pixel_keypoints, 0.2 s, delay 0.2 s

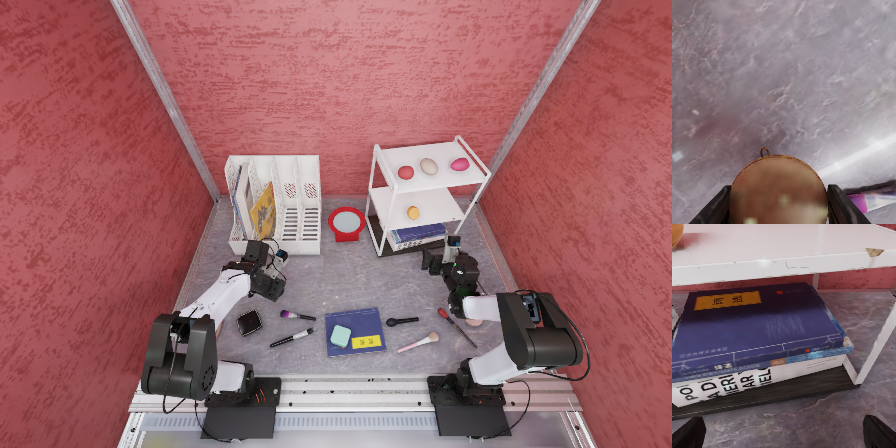R 351 91 926, -2 -55 84, 100 -1 2, 91. L -204 209 885, 14 36 92, 89 37 -28, 55. Camera 884, 0 -63 -78

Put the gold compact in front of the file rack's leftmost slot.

L385565532412580530399567527
